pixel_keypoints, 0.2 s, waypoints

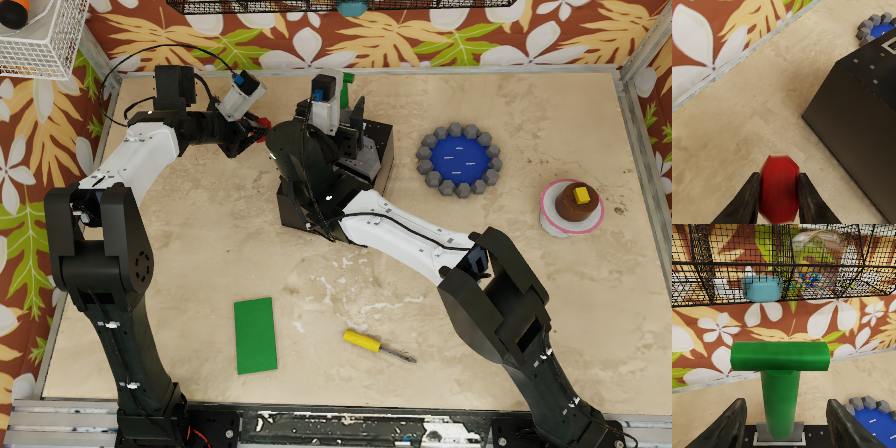R 11 -202 780, 33 -83 45, 94 26 -21, 59. L -150 -189 928, 65 -17 74, 60 71 -36, 30. Camera 866, -5 -40 -91

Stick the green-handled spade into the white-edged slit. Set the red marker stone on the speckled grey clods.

R480413436481314441533331441 L364344459422346470416337459
